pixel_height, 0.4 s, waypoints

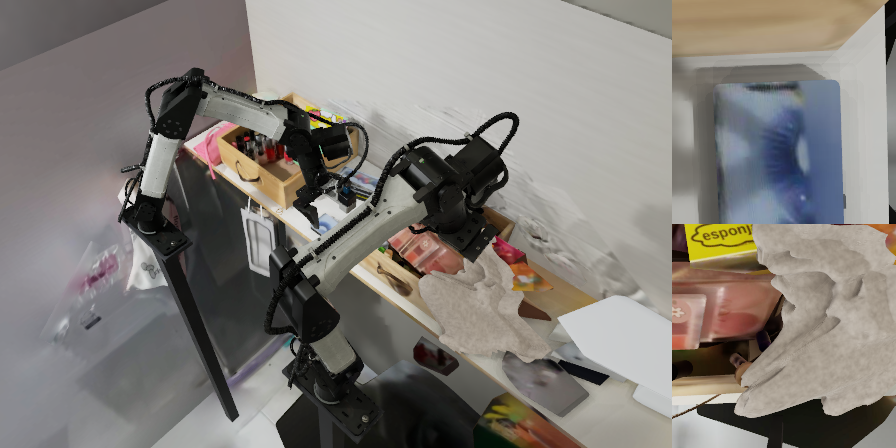R 213 708 570, 33 88 33, 71 0 -71, 94. L -13 940 818, 28 92 -28, -70 0 -71, 88. Camera 1014, 0 77 64, 100 0 0

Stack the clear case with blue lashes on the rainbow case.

R455234306 L332225032499496501501
